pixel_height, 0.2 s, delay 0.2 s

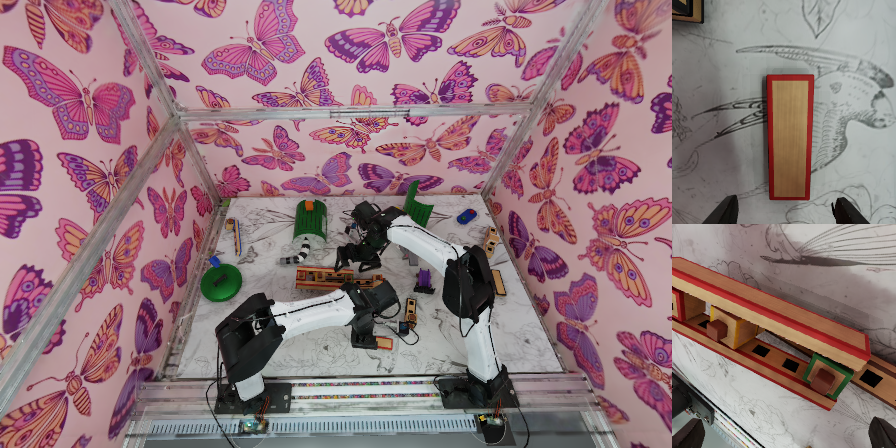R 35 780 439, -48 86 -16, 82 50 26, 93. L 86 831 249, 23 97 -3, -15 0 -99, 57. Camera 888, -1 78 62, 100 1 0

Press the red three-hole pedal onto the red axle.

R350269108500500500501 L374338043499501498501
